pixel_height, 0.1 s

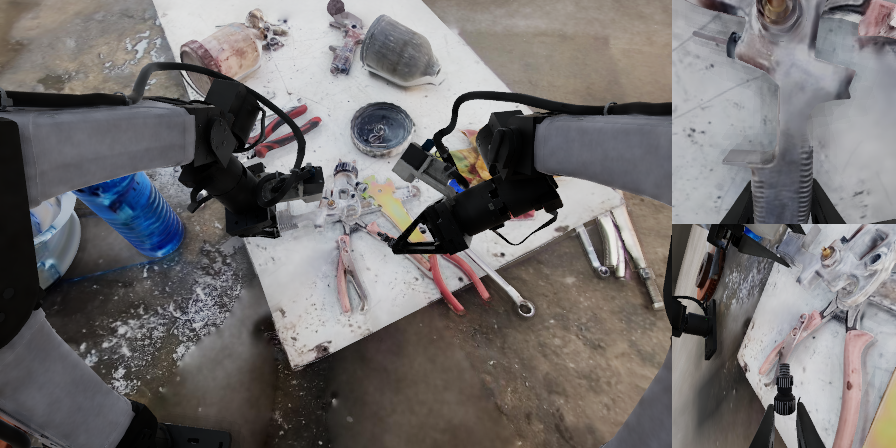R 67 500 228, -82 54 -17, 34 71 61, 14. L -130 548 293, 25 97 3, 18 -2 -98, 36. Camera 562, -4 88 46, 100 5 0

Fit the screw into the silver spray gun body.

R402245062500500500486 L272222014500500500464
